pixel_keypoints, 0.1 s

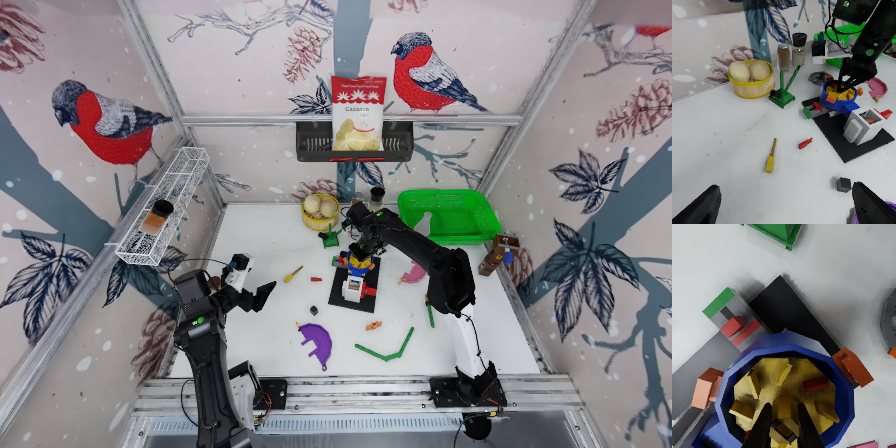R 87 114 962, -13 49 86, 79 -47 39, 18. L -212 148 755, 52 -34 79, 83 43 -36, 88. Camera 901, 1 -65 -76

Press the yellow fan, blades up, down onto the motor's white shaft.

R533524494521547499526543492 L388615500438593502412566498
